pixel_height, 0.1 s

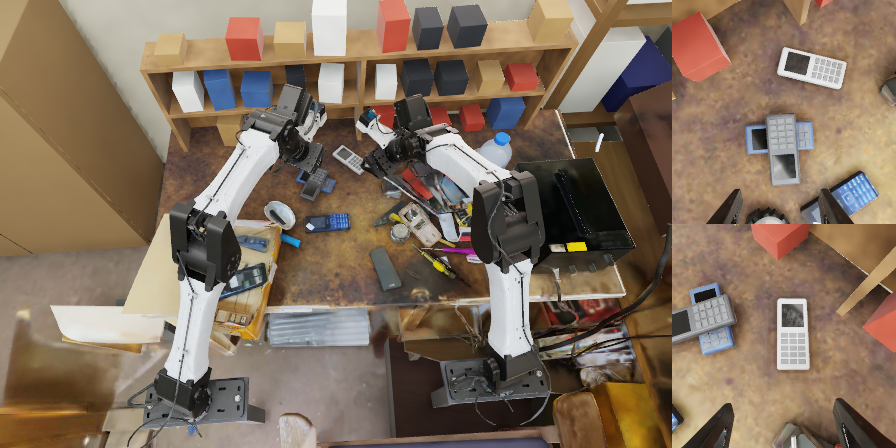R 86 811 623, -48 77 41, 65 1 76, 72. L -74 775 592, 22 89 40, 88 0 -48, 55. Camera 914, -1 88 47, 100 1 0

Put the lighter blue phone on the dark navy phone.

R374157104500500500501 L311167106493491502518
